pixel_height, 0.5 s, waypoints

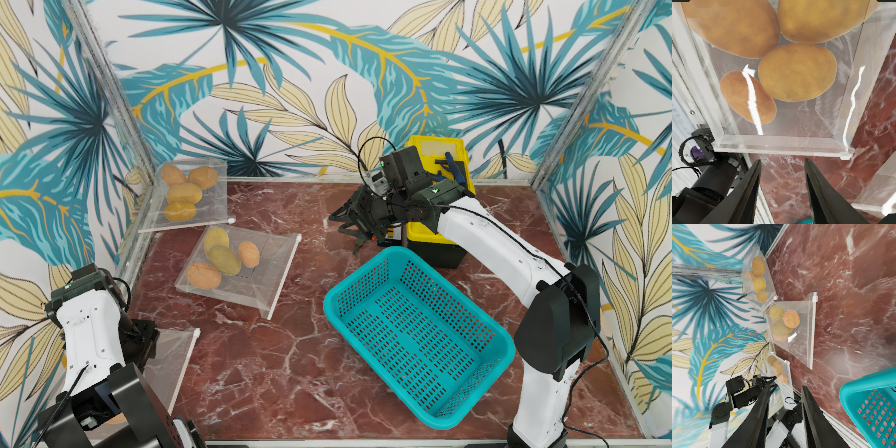R 24 631 516, -76 61 23, 58 79 -20, 29. L -344 768 265, 1 100 -6, 10 6 99, 43. Camera 875, 2 78 63, 100 -3 0

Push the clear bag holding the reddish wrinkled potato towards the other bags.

R339222244500500500501 L146369085501500502501
